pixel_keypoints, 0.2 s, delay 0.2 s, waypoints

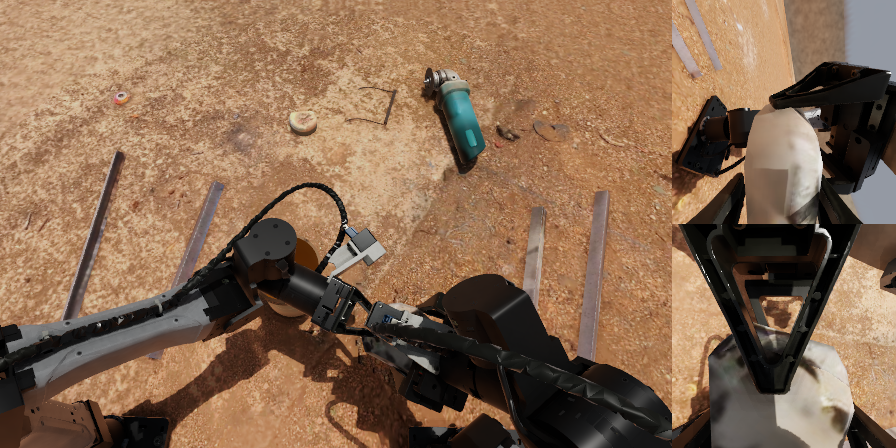R 100 154 485, -38 6 92, 44 -87 24, 83. L 61 142 494, 89 43 -12, -1 -24 -97, 50. Camera 759, 0 -44 -90

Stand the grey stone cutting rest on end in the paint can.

R642714502563718507586631496 L468593493549651524546650464
